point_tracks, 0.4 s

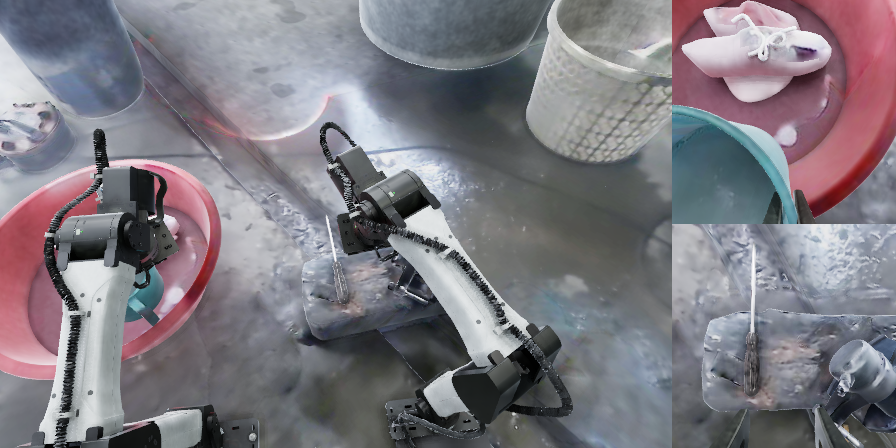R 53 25 732, -4 20 98, 98 -18 8, 40. L -341 50 701, -36 15 92, 80 -46 39, 7. Camera 907, -3 -55 -84
0: (373.5, 224.2, 0.614)
1: (348.8, 240.4, 0.729)
2: (380.3, 234.4, 0.734)
10: (137.1, 245.9, 0.590)
11: (151.5, 248.6, 0.706)
12: (136.3, 256.1, 0.695)

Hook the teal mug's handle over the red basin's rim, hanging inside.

0: (373.4, 224.3, 0.614)
1: (348.8, 240.5, 0.729)
2: (380.1, 234.5, 0.734)
10: (142.7, 250.5, 0.613)
11: (149.7, 246.3, 0.726)
12: (139.0, 251.8, 0.718)
